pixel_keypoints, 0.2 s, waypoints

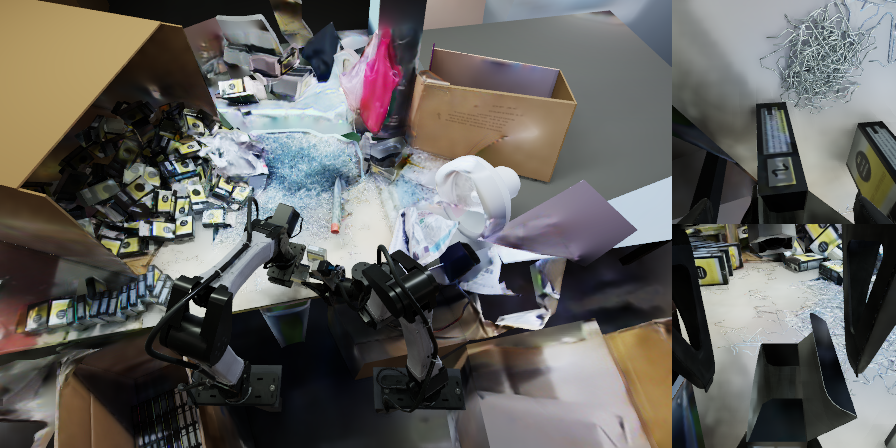R -82 157 988, -94 -16 31, 31 -80 51, 22. L -115 131 966, 18 45 88, 29 -88 39, 71. Camera 978, 1 -51 -86

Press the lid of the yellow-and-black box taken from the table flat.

R511596498469591502473575498 L443546487464545490451596487
